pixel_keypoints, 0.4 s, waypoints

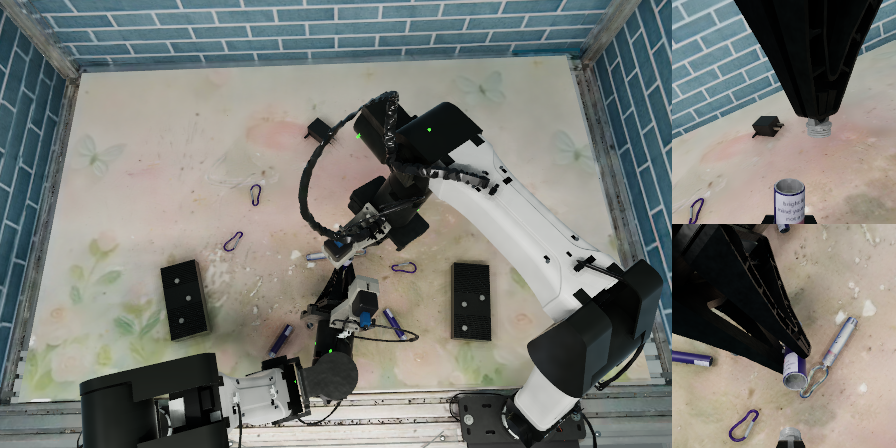R 48 27 682, -32 53 78, -64 -73 23, 2. L 12 71 716, 13 -91 39, 92 25 28, 12. Camera 828, -2 -34 -94

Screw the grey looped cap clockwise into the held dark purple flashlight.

R561460498529537494520524492 L497680501513568498501564503
